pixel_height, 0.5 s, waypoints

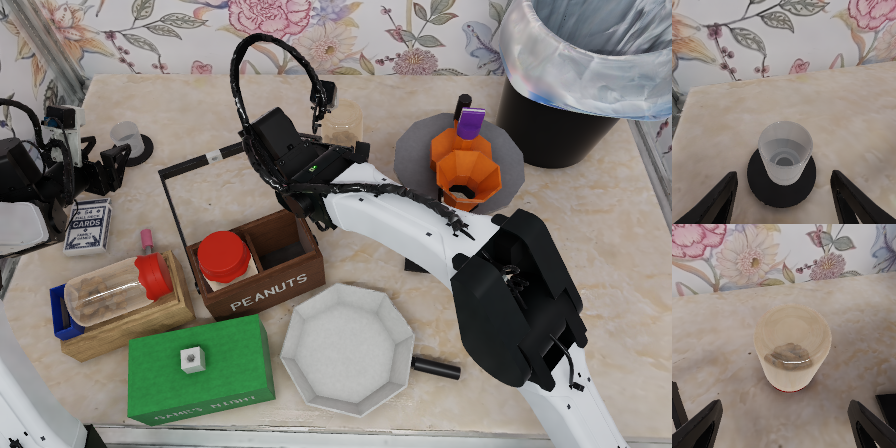R -25 585 488, 18 53 83, 98 1 -21, 93. L -420 647 544, 28 31 91, 96 0 -29, 70. Camera 710, -2 86 51, 100 2 0

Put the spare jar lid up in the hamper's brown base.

R334142116503506499501 L107147063500500500500
